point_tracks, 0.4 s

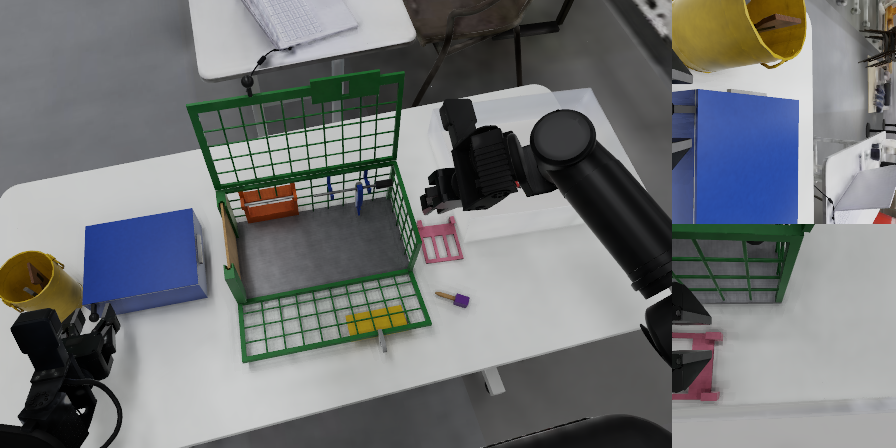R 176 -33 898, -19 26 95, 97 -8 22, 20. L -397 151 821, -17 -51 84, 98 -17 9, 42. Camera 863, 0 -47 -88
0: (462.9, 183.3, 0.784)
1: (423.6, 206.5, 0.893)
2: (444.3, 204.8, 0.902)
10: (74.4, 371.4, 0.720)
11: (113.5, 312.5, 0.824)
12: (75.0, 319.6, 0.818)

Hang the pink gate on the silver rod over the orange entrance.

0: (448.6, 194.7, 0.835)
1: (413.4, 215.6, 0.944)
2: (432.4, 214.0, 0.953)
10: (74.4, 371.3, 0.720)
11: (113.6, 312.5, 0.824)
12: (75.0, 319.6, 0.818)
